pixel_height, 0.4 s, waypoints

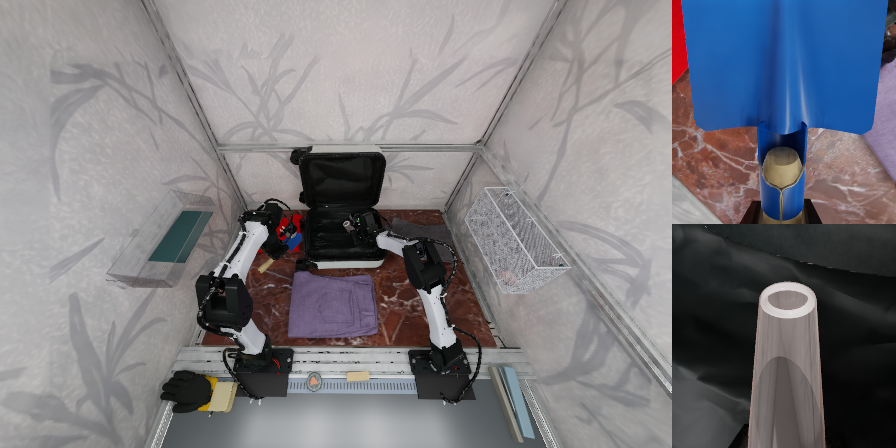R 86 856 652, -34 72 61, 89 4 45, 34. L -237 717 445, -7 99 13, 80 13 -58, 19. Camera 892, -1 77 64, 100 1 0

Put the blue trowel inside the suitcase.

R354234024505501498517 L292248174501528501481
